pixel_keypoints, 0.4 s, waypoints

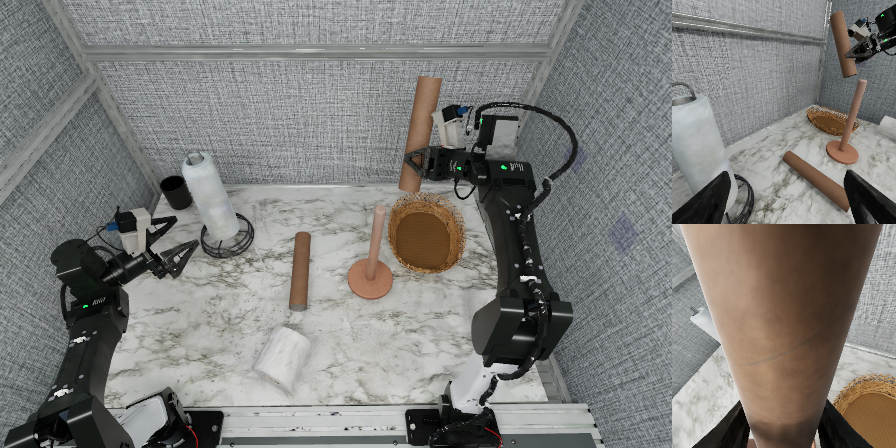R 178 -147 761, -65 -28 71, 76 -18 62, 49. L -324 18 721, 71 -55 44, 70 54 -46, 90. Camera 882, 0 -62 -78

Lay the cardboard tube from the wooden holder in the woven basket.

R624443633573448635589459621 L292564500362537498334491502
